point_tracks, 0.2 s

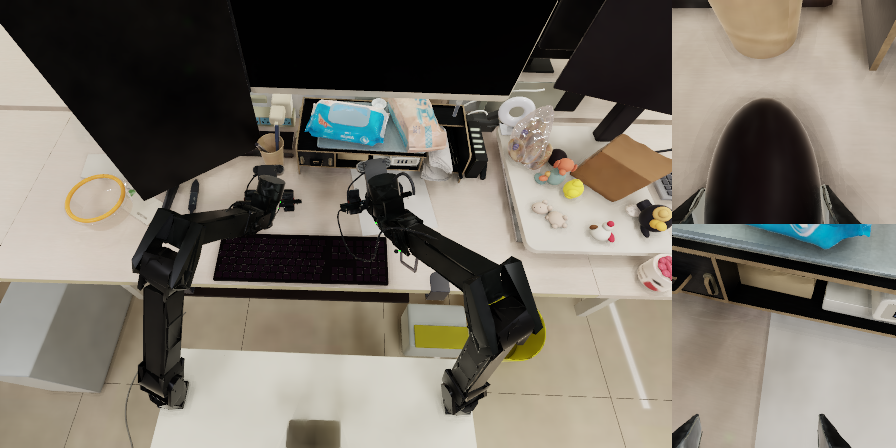R 81 -85 944, -17 -43 89, 98 -18 11, 57. L -179 -80 1068, -4 -33 94, 100 -2 3, 58. Camera 980, 0 -50 -86
0: (381.8, 209.0, 0.838)
1: (353.3, 192.7, 0.940)
2: (383.2, 187.5, 0.948)
10: (267.1, 208.1, 0.955)
11: (286.5, 195.3, 1.070)
12: (258.9, 195.9, 1.067)

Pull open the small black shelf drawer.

0: (381.8, 209.0, 0.838)
1: (353.5, 192.6, 0.940)
2: (383.1, 187.5, 0.948)
10: (261.5, 203.0, 0.923)
11: (278.0, 189.9, 1.036)
12: (257.7, 190.4, 1.034)
